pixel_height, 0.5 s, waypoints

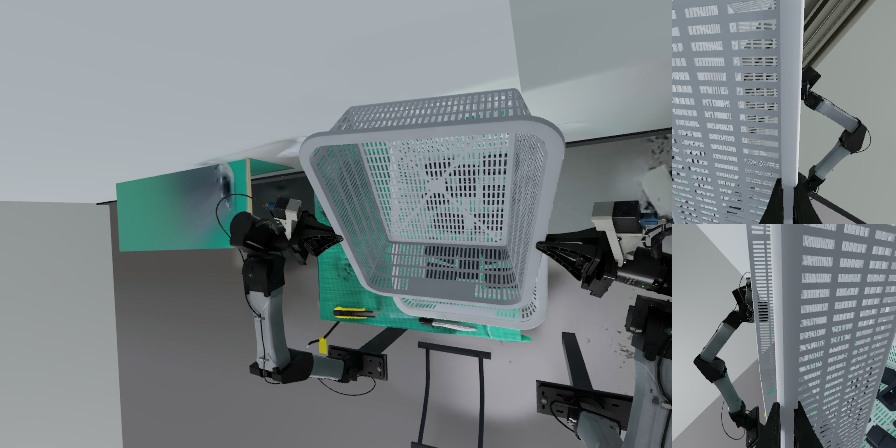R 11 649 -46, -97 0 25, 19 64 74, 10. L -344 617 -43, 100 2 7, 7 -63 -77, 8. Camera 1038, -49 87 -3, 87 49 0

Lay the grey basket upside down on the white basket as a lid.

R549246402600501474493 L345229403604503506493
